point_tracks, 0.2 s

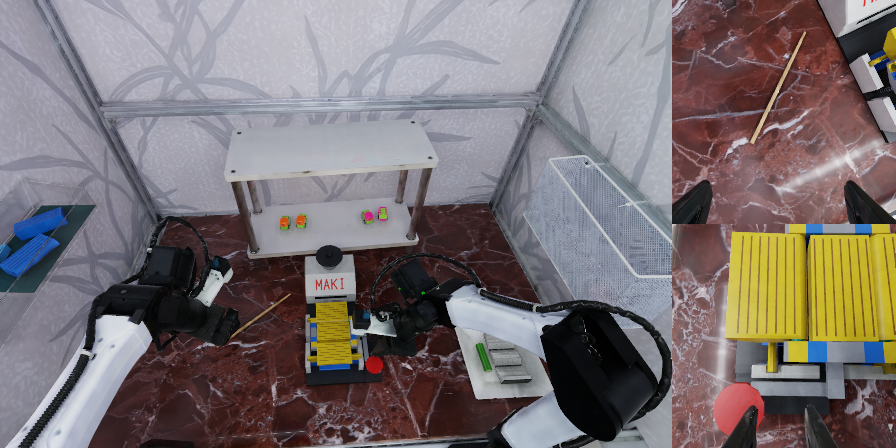R 88 272 779, -56 60 57, -5 -71 70, 29. L -245 194 711, 17 32 93, 93 26 -26, 87. Camera 828, 0 -70 -72
0: (412.0, 321.8, 0.711)
1: (376.7, 355.9, 0.761)
2: (373.8, 335.1, 0.796)
10: (182.0, 314.0, 0.599)
11: (238.7, 327.6, 0.697)
12: (194.8, 310.2, 0.725)

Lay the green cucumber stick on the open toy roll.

0: (428.4, 313.2, 0.706)
1: (397.5, 353.8, 0.755)
2: (391.6, 324.1, 0.804)
10: (182.1, 313.8, 0.599)
11: (238.9, 327.6, 0.696)
12: (194.7, 310.1, 0.725)
